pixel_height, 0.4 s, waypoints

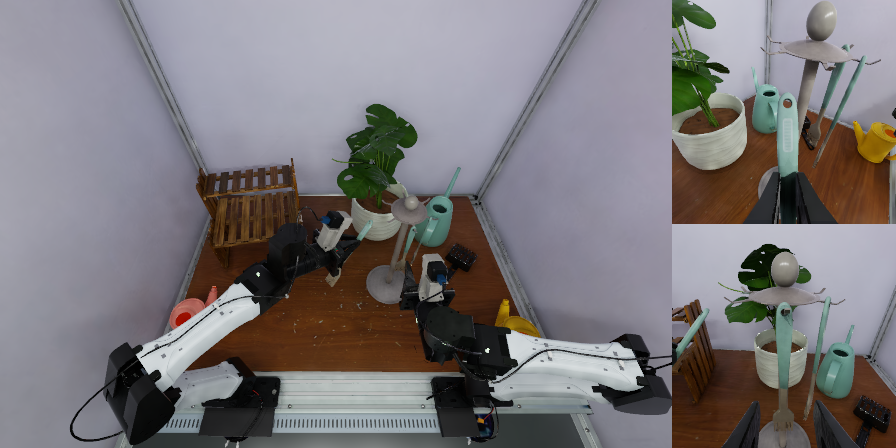R 180 544 317, -4 4 100, 100 -2 4, 38. L 43 549 388, 83 20 51, 54 -9 -84, 13. Camera 883, 0 78 63, 100 0 0

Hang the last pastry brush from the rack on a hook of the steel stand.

R416266338 L358236366512502491487
